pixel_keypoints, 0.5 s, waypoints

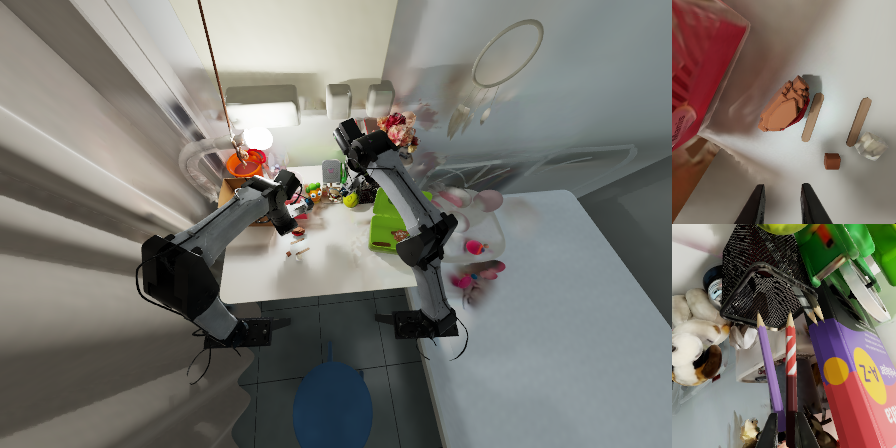R 115 -191 662, 31 -16 94, -72 -69 12, 13. L -176 15 689, -3 38 92, 57 76 -30, 24. Camera 730, 2 -42 -91

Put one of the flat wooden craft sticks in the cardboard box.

R528411505538419503533414501 L446495517456520514452509512
